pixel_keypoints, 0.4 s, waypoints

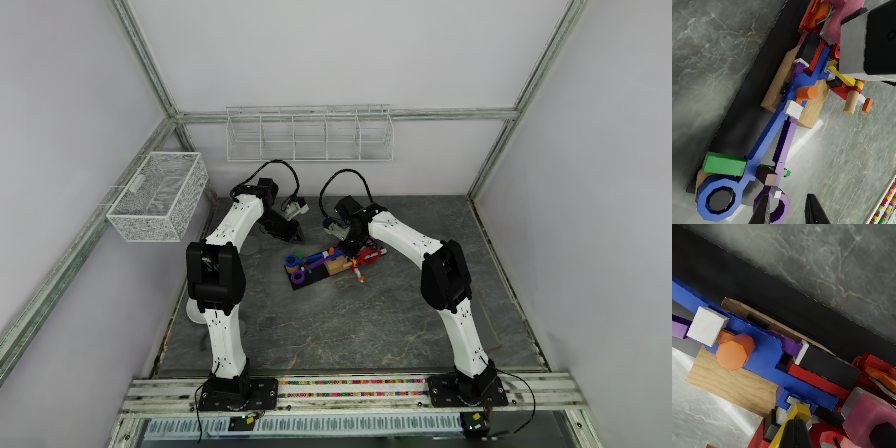R 43 87 936, -18 44 88, 59 -66 45, 0. L -116 53 876, 56 50 67, 71 13 -69, 22. Camera 871, 1 -64 -77

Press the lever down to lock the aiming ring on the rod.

R521517504511542503514536503 L438497500467526504461523496
